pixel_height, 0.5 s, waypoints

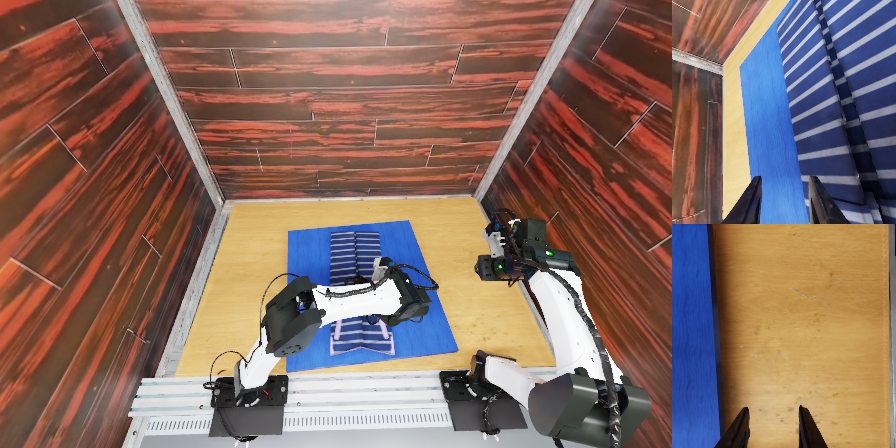R 409 662 407, -1 87 49, 100 0 2, 33. L 40 700 379, -45 56 69, 68 72 -13, 33. Camera 867, -1 75 66, 100 1 0

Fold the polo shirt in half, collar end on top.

R483269205500500500501 L285279200488481447501
